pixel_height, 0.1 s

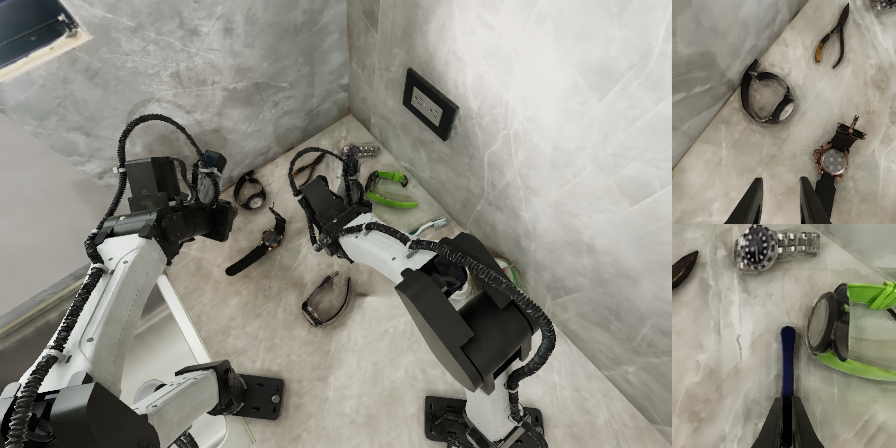R -2 694 341, 16 74 65, 98 -6 -18, 7. L -248 599 292, 18 82 54, 95 0 -31, 26. Camera 717, -5 92 39, 100 6 0

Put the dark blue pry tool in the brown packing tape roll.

R365193129505500501493 L239221116485500504501
